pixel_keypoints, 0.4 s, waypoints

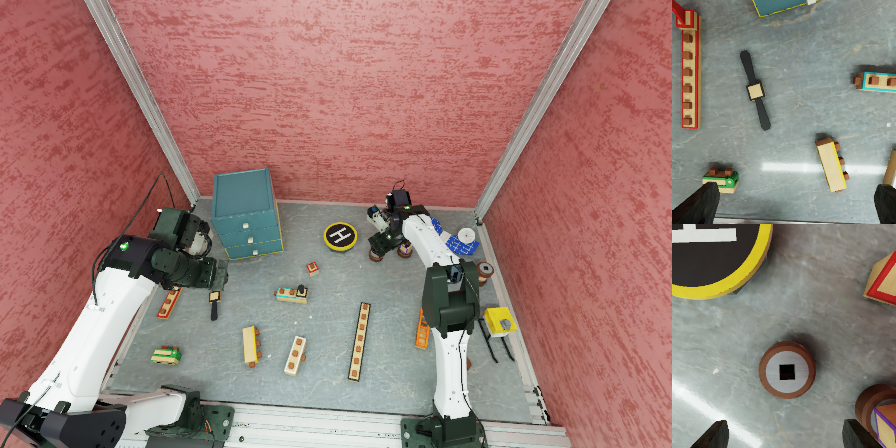R 151 72 989, -20 38 90, 83 -42 36, 69. L -310 128 718, 1 32 95, 100 5 -2, 94. Camera 896, 1 -64 -77

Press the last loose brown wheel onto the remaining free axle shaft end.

R559515514533544510556524514 L346567500394582500347578500
